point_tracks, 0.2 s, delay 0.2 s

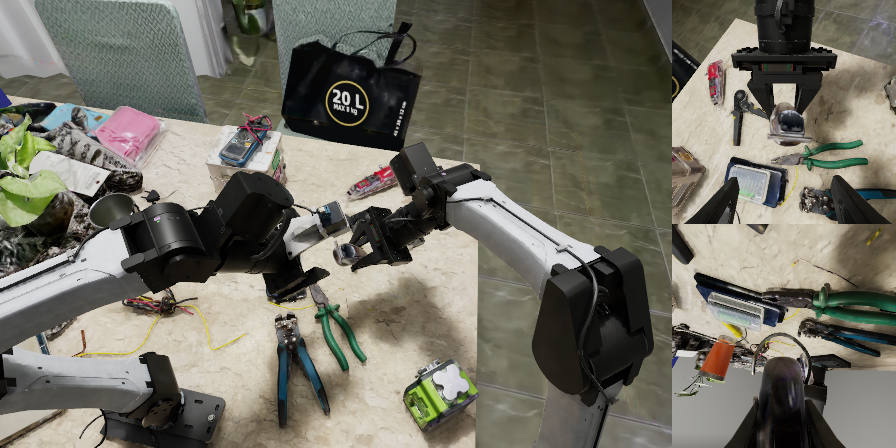R 33 59 730, -69 48 54, 34 88 -34, 32. L -34 46 629, 57 9 82, 35 87 -33, 69. Camera 778, 0 -60 -80
0: (407.2, 225.0, 0.666)
1: (349.1, 243.8, 0.739)
2: (359.4, 270.3, 0.721)
10: (257.4, 251.2, 0.530)
11: (323.8, 280.6, 0.614)
12: (304.5, 228.2, 0.644)

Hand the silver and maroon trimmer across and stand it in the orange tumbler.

0: (407.3, 224.9, 0.665)
1: (352.3, 251.7, 0.733)
2: (356.2, 261.9, 0.727)
10: (260.4, 249.8, 0.529)
11: (328.8, 278.2, 0.610)
12: (309.4, 225.5, 0.640)
